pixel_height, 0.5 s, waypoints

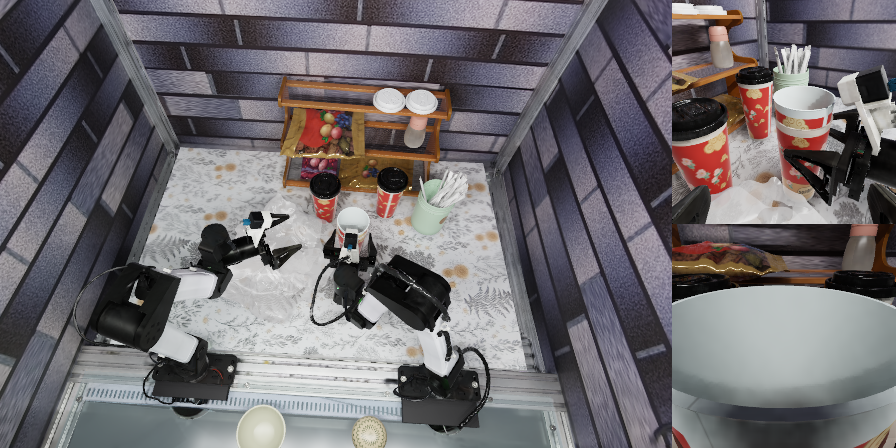R 66 879 503, 13 3 99, 99 -2 -13, 94. L -98 804 470, 92 1 39, 39 -2 -92, 94. Camera 1002, 2 85 53, 100 -2 0

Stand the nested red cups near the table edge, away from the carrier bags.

R351237123501500501484 L290233197500500500500
